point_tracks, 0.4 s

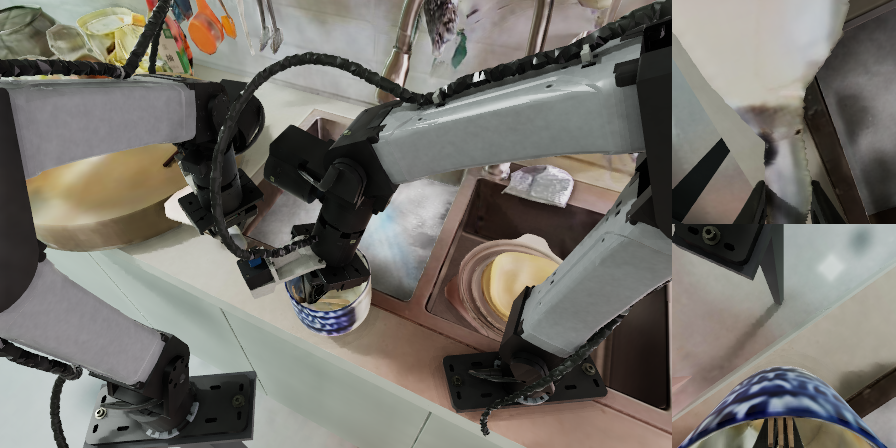R -32 96 543, -30 74 60, -47 -66 59, 6. L -165 12 619, -8 55 83, 77 -50 40, 30. Camera 722, -3 -64 -77
0: (338.7, 230.4, 0.471)
1: (316.5, 301.9, 0.535)
2: (308.3, 287.3, 0.551)
10: (217.4, 182.4, 0.519)
11: (244.3, 223.4, 0.629)
12: (216.0, 239.6, 0.609)

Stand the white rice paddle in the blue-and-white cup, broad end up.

0: (338.6, 229.2, 0.468)
1: (313.2, 300.3, 0.532)
2: (306.8, 289.1, 0.544)
10: (217.4, 182.1, 0.519)
11: (236.0, 227.9, 0.623)
12: (224.8, 234.4, 0.615)
